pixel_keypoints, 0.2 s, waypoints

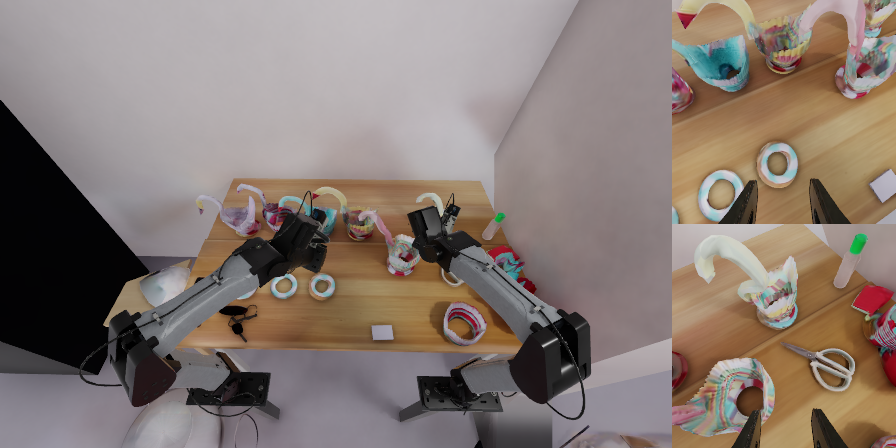R 294 48 813, 39 -7 92, 83 45 -32, 36. L -49 73 760, 35 0 94, 88 33 -33, 37. Camera 881, 1 -63 -78

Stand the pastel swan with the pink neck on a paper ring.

R635524396610511417634520423 L487551544513547537498537533
